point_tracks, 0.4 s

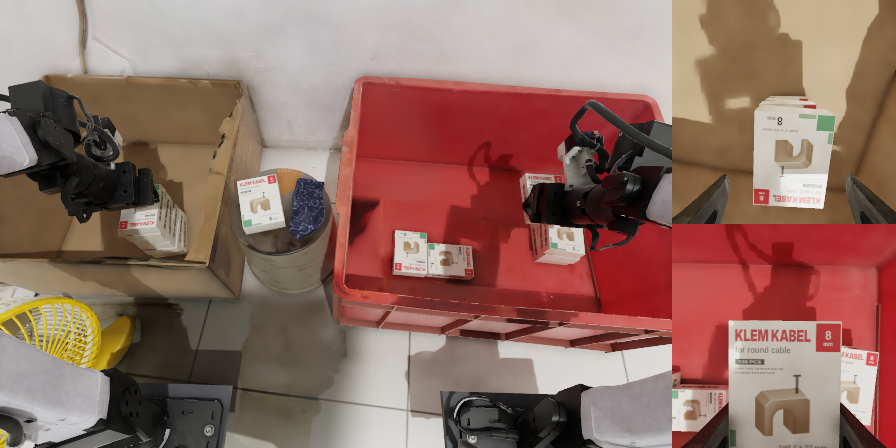R 373 -30 640, 3 -3 100, 100 6 -3, 65. L -359 -40 629, -3 19 98, 99 -16 6, 83. Camera 730, 0 -43 -90
0: (593.6, 205.5, 0.520)
1: (522.9, 205.6, 0.641)
2: (571.7, 208.4, 0.639)
10: (84.2, 179.6, 0.511)
11: (159.2, 196.3, 0.633)
12: (98.5, 205.4, 0.626)

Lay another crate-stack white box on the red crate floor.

0: (537.5, 214.2, 0.557)
1: (484.4, 213.9, 0.678)
2: (524.3, 217.6, 0.675)
10: (84.2, 179.4, 0.511)
11: (159.5, 196.1, 0.632)
12: (98.3, 205.3, 0.626)
